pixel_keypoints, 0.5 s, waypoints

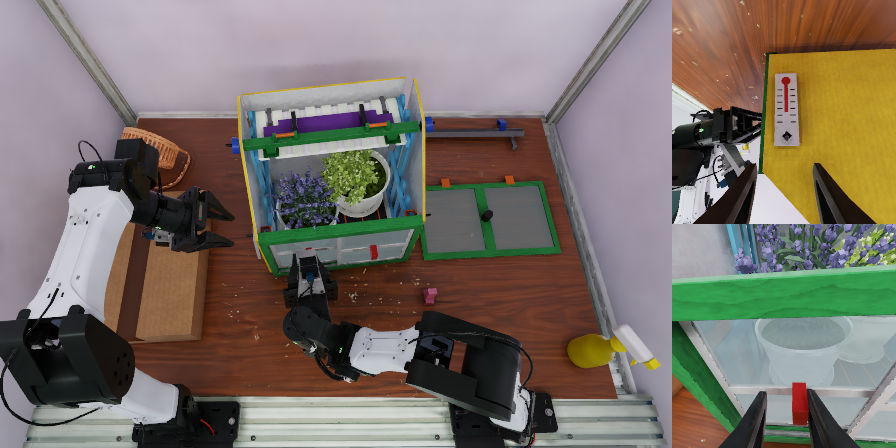R -63 69 811, -19 -82 55, 98 -15 12, 34. L -202 12 745, 68 25 69, -8 -91 41, 49. Camera 875, -1 -42 -91

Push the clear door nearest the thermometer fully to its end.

R476633512456555514481548511 L329484501393482502391536499
